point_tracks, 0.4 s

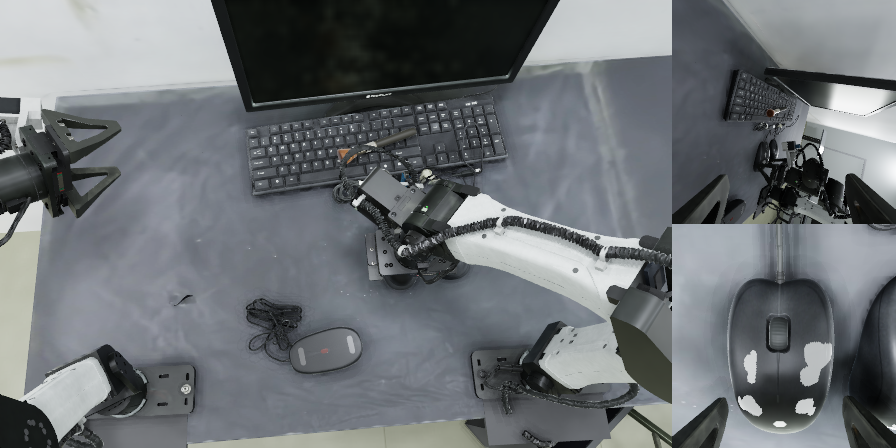R 105 60 808, -4 28 96, 100 -7 7, 79. L -285 -91 654, 72 -39 58, 33 -54 -77, 82. Camera 821, 0 -31 -95
0: (418.3, 244.2, 0.693)
1: (371.6, 265.2, 0.805)
2: (434.7, 260.2, 0.811)
10: (6.4, 184.8, 0.585)
11: (109.3, 123.9, 0.615)
12: (110.0, 177.0, 0.694)

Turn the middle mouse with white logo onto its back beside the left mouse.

0: (408.1, 240.3, 0.708)
1: (367.1, 264.9, 0.821)
2: (429.9, 258.8, 0.823)
10: (6.5, 184.9, 0.585)
11: (109.5, 123.6, 0.615)
12: (110.2, 177.4, 0.695)
